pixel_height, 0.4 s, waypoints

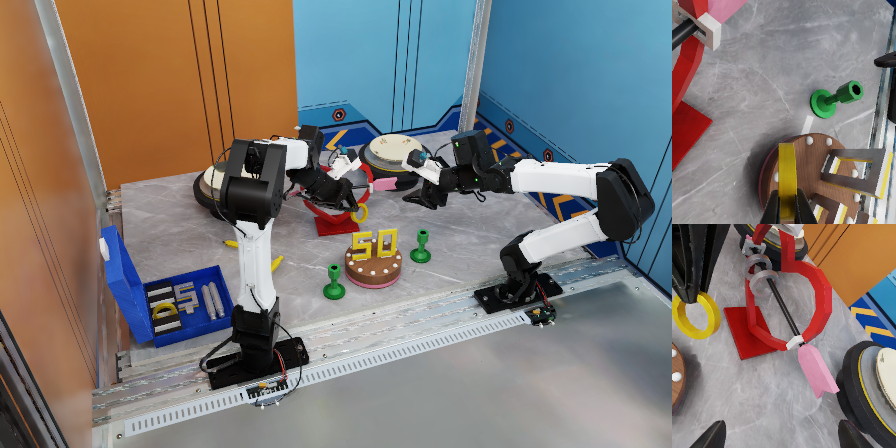R 178 749 1143, -76 45 47, 25 -46 85, 68. L 40 786 1105, 67 72 19, 61 -40 -68, 10. Camera 920, 0 60 80, 100 0 0

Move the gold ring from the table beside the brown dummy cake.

R405177172473471505474 L313231095515505547490
